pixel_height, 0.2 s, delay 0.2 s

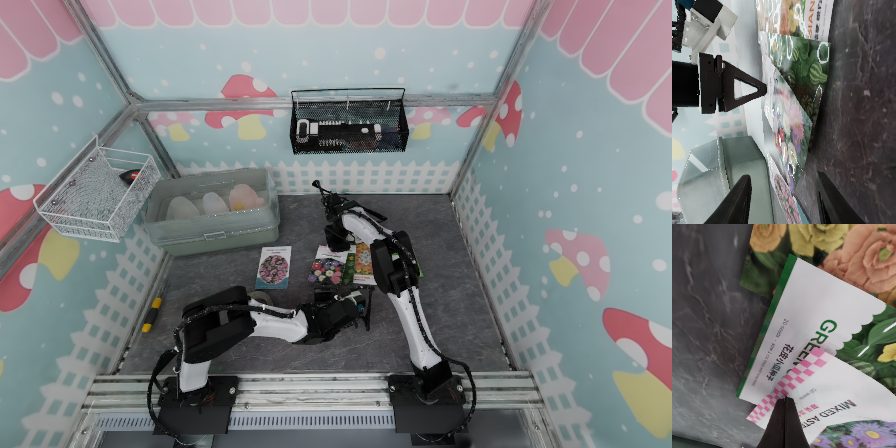R -8 868 573, -20 97 10, 27 15 -95, 0. L -25 828 399, 1 44 90, 3 90 -44, 46. Camera 889, 0 78 62, 100 0 0

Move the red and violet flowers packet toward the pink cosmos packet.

R333250011501500500500 L325289042498499506501
